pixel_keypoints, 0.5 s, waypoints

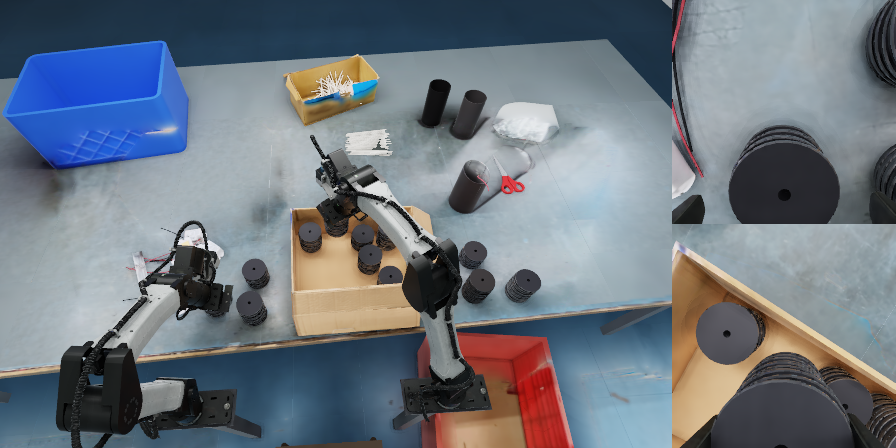R 1 -28 994, -21 24 95, 83 -48 30, 67. L -334 201 983, 4 29 96, 100 8 -6, 93. Camera 996, 0 -55 -84

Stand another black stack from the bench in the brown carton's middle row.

R510471518493495522506484509 L362614524397617524363612522
